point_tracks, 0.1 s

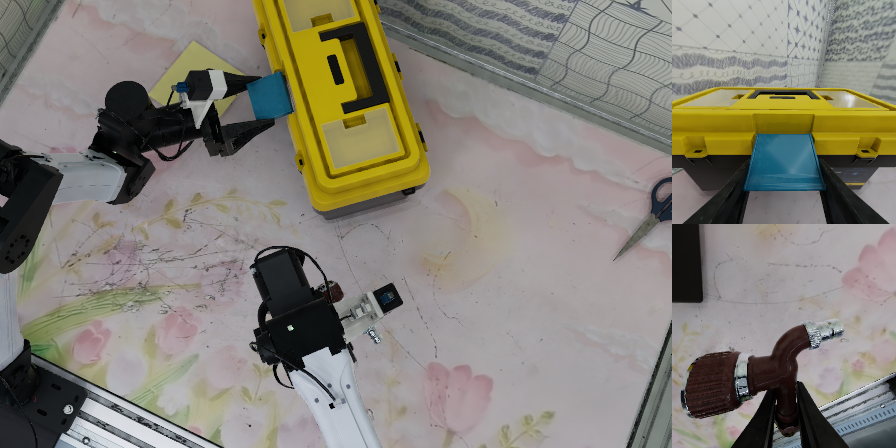R -16 151 1064, 12 13 99, 46 87 -17, 20. L -112 -175 1141, 96 -26 8, 27 93 -26, 64. Camera 1199, 0 -26 -97
0: (311.2, 337.6, 0.946)
1: (317.7, 322.9, 1.067)
2: (331.2, 349.5, 1.061)
10: (177.1, 123.5, 1.131)
11: (265.9, 128.9, 1.130)
12: (251.5, 77.2, 1.152)

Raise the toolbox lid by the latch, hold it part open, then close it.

0: (328.0, 333.0, 0.920)
1: (334.5, 308.9, 1.039)
2: (346.5, 318.3, 1.038)
10: (174.4, 113.0, 1.091)
11: (263.0, 106.7, 1.101)
12: (255.0, 79.3, 1.113)
